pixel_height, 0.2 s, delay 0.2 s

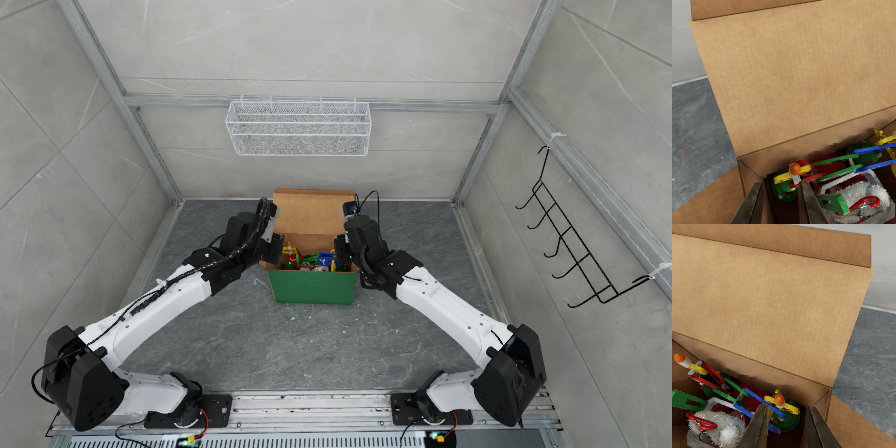R 38 623 484, -28 53 80, 95 4 31, 25. L -146 635 489, 30 56 77, 93 -1 -36, 26. Camera 876, 2 76 65, 100 -2 0

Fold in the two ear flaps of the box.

R347239259497500497501 L275236259500501500501
